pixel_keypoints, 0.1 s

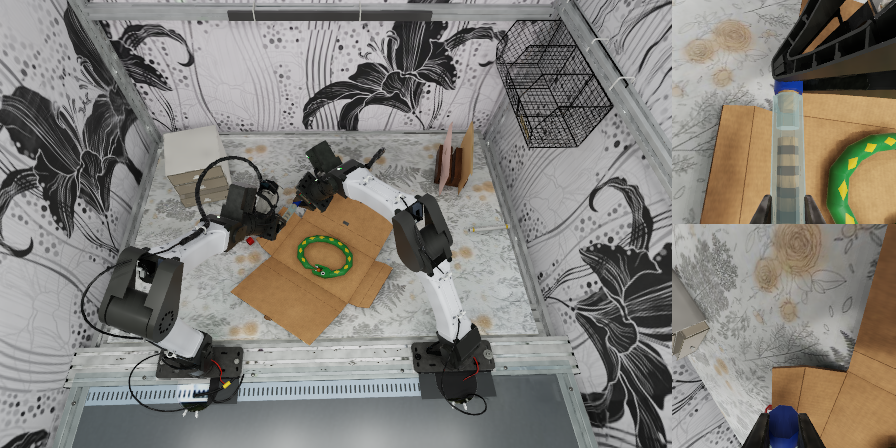R -107 -66 1024, -61 25 75, 68 64 35, 18. L -154 -5 985, 47 -5 88, 85 27 -45, 19. Camera 936, 2 -50 -87

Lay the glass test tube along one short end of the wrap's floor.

R487448498460465500464472494 L415499499448497504442495495
